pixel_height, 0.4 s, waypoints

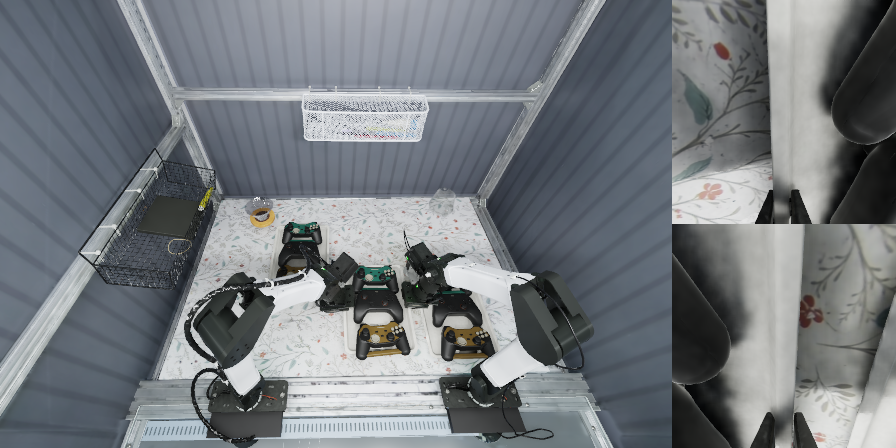R 230 829 360, -20 98 2, 98 20 2, 11. L 26 825 353, 29 95 12, 96 -29 1, 10. Camera 867, 0 77 64, 100 0 0

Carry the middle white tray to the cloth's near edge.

R408310012498501502489 L344312015499501498490
